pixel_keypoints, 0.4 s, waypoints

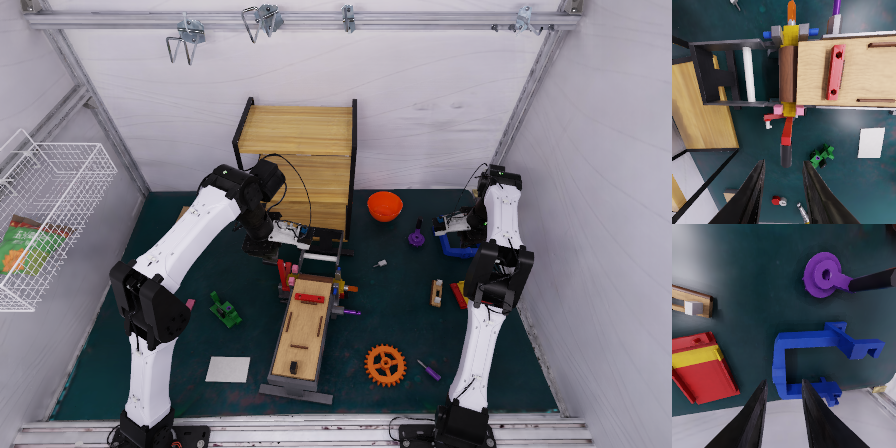R 362 44 1003, -9 55 83, -2 -84 55, 37. L -146 65 839, 19 58 80, -16 82 -55, 39. Camera 873, 0 -66 -75

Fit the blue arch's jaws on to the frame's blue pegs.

R643491503627542498623513504 L421497500436559498442523503
